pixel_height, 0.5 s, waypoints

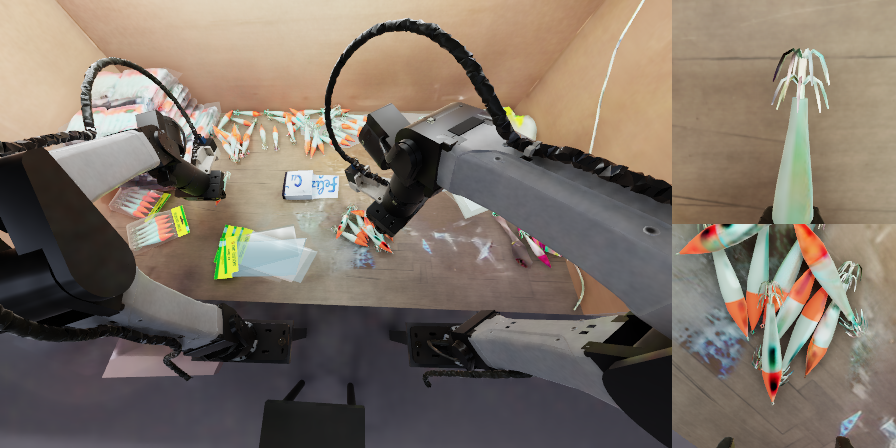R 88 445 199, -6 100 5, 69 1 72, 45. L -324 517 315, 1 97 24, 100 0 -5, 15. Camera 568, -4 91 40, 100 4 0

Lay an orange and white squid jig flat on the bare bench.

R379231079502501502490 L221199035500494500485
